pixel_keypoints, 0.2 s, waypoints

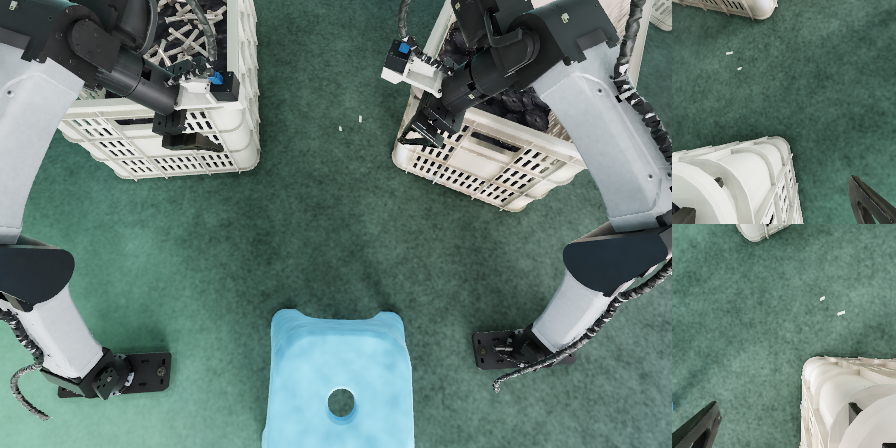R 130 -179 569, -47 12 88, 37 -88 31, 89. L -192 -168 552, 49 15 86, -7 99 -13, 89. Camera 732, 3 -30 -95

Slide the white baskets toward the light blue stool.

R640296500573384504592313500 L305298506374394512377306510
